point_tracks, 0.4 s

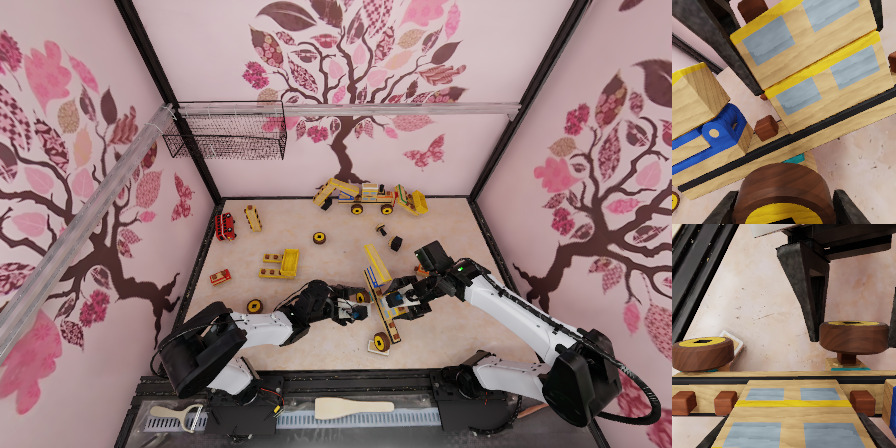R 161 229 768, -65 51 57, -32 -86 41, 63. L 75 224 810, 85 -6 52, 7 100 1, 51. Camera 887, 0 -63 -77
0: (428.3, 289.2, 0.700)
1: (398.8, 319.7, 0.751)
2: (387.0, 290.9, 0.785)
10: (326.0, 307.9, 0.748)
11: (361.9, 310.7, 0.811)
12: (360.2, 287.0, 0.810)

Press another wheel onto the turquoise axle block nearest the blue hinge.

0: (428.3, 289.2, 0.700)
1: (397.8, 317.2, 0.754)
2: (387.9, 293.1, 0.782)
10: (325.0, 308.9, 0.752)
11: (360.2, 309.4, 0.816)
12: (358.8, 290.2, 0.816)
